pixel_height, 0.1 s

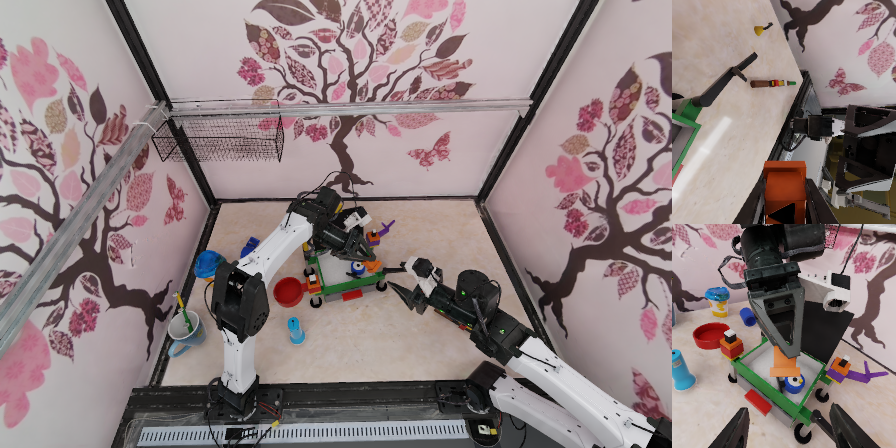R 153 625 356, -72 24 65, 62 -17 76, 61. L 81 649 425, 83 49 -25, 37 -83 -42, 26. Camera 888, -1 77 64, 100 1 0

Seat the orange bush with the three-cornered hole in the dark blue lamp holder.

R400276260500500501501 L369255257501502494474
